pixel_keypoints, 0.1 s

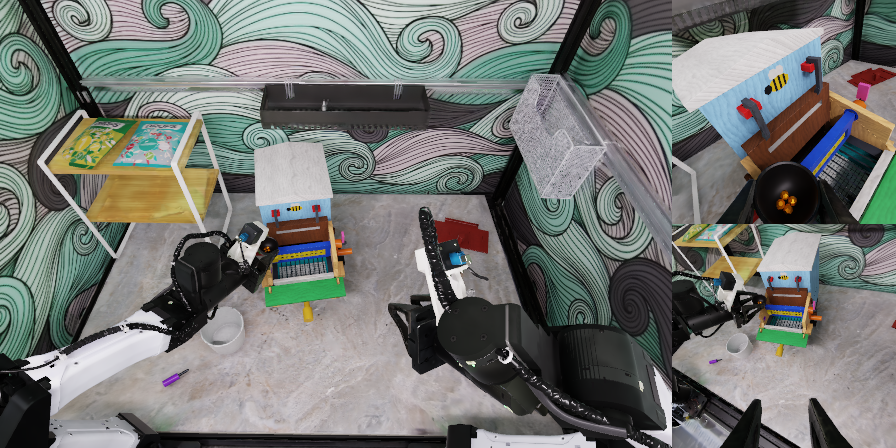R 96 113 524, -46 -22 86, 88 -20 42, 33. L -149 50 815, 51 -45 73, 79 58 -19, 44. Camera 885, 0 -65 -76

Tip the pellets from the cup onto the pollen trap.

R636688500552632498586613502 L398585519440544524433536513
